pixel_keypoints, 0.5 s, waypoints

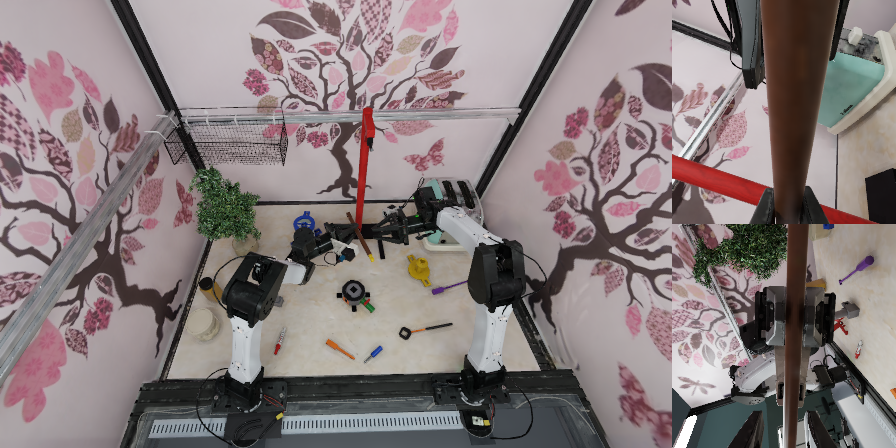R 126 26 835, -98 22 4, 20 80 56, 26. L 62 15 885, 88 -42 22, 24 79 56, 14. Camera 894, -1 -65 -76

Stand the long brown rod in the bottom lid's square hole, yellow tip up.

R579503485538509492542528501 L485545445519522454517513469
